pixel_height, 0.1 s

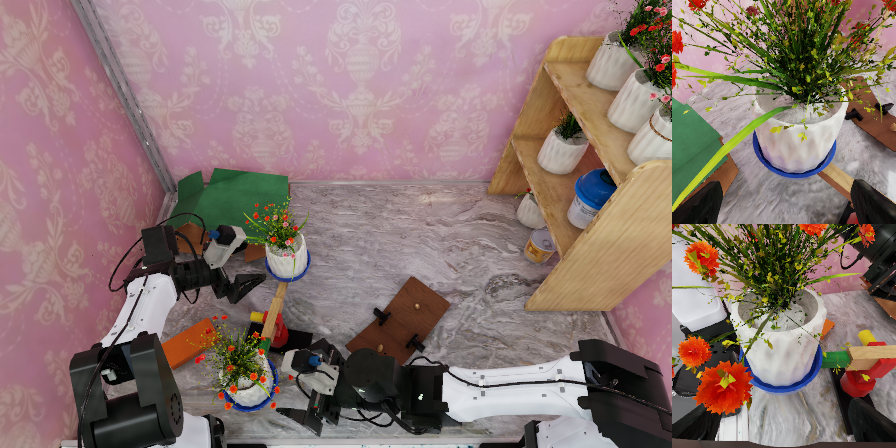R -79 715 216, -90 38 21, 23 1 97, 92. L -182 709 464, 79 37 48, 52 0 -85, 92. Camera 891, 0 78 62, 100 0 0

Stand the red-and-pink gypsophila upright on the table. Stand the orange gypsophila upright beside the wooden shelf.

R286382190501498504500 L252261191501503497500
